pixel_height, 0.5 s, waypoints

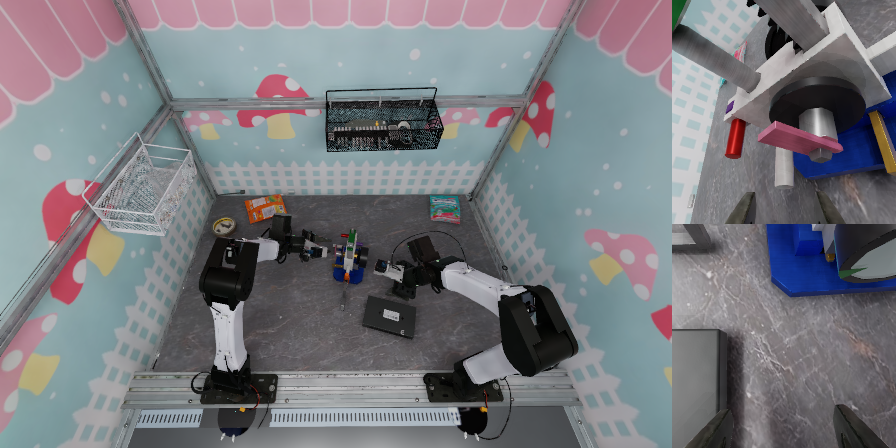R 179 820 411, -48 85 23, 26 -11 96, 63. L -29 804 550, 92 35 19, -12 70 -70, 36. Camera 876, 0 78 63, 100 0 0

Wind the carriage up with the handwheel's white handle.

R411304063480504467499 L327246072500500500501
